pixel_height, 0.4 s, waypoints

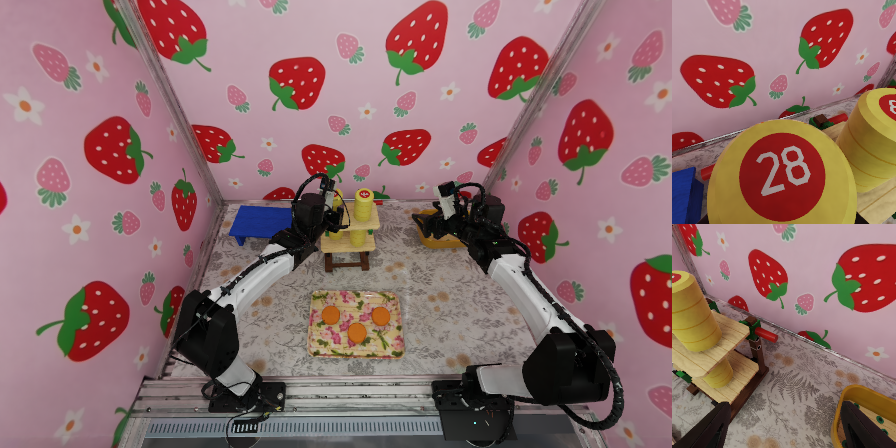R 262 593 541, -50 34 80, 84 -2 54, 82. L -12 596 566, 34 33 88, 93 2 -37, 56. Camera 893, 0 77 64, 100 0 0

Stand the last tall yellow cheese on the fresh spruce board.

R426211301499500500501 L332209287501500499486
